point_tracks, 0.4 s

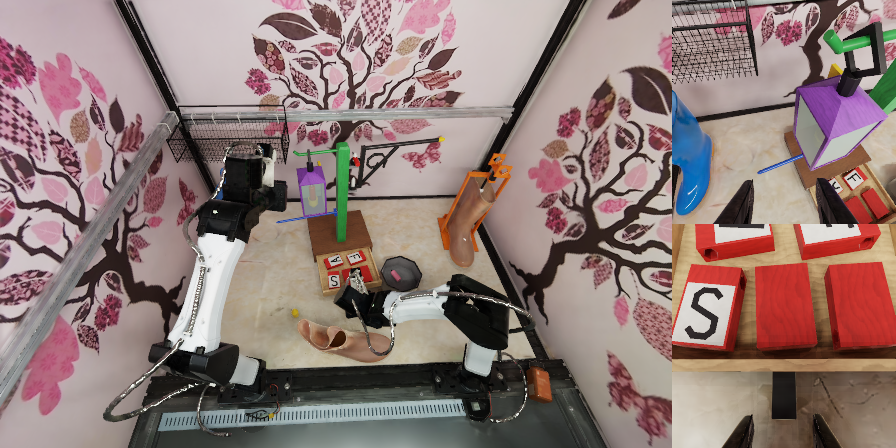R 66 255 924, -13 3 99, 98 -15 13, 35. L -155 -94 699, 13 -34 93, 99 12 -9, 43. Camera 911, 0 -64 -77
0: (363.5, 308.3, 0.806)
1: (347.5, 299.9, 0.921)
2: (363.2, 297.0, 0.928)
10: (257.6, 199.8, 0.588)
11: (288.0, 189.1, 0.697)
12: (264.4, 186.5, 0.702)

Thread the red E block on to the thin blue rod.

0: (368.0, 308.5, 0.779)
1: (352.5, 301.1, 0.896)
2: (368.6, 297.7, 0.901)
10: (263.3, 204.6, 0.591)
11: (289.1, 196.0, 0.705)
12: (264.8, 193.4, 0.706)
